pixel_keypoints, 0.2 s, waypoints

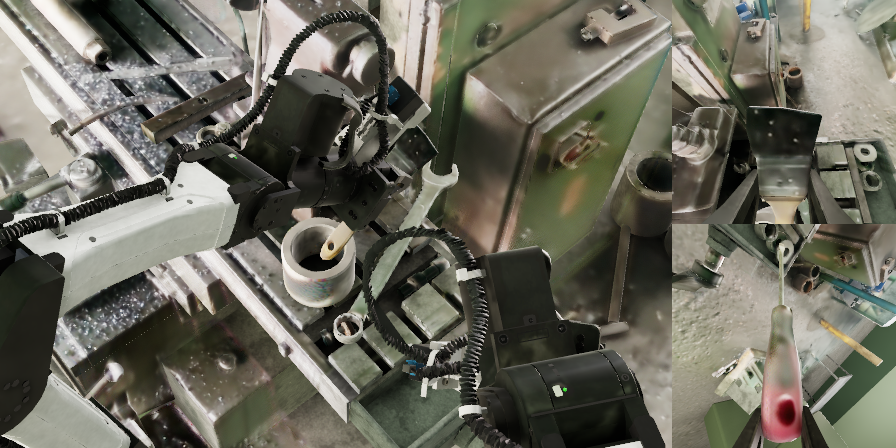R 197 129 706, 42 6 90, 11 -99 2, 26. L 59 -57 896, 63 -10 77, 59 70 -40, 35. Camera 891, 0 -58 -81

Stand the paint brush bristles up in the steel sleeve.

R702751500731743499734708498 L478406513557396516547377499
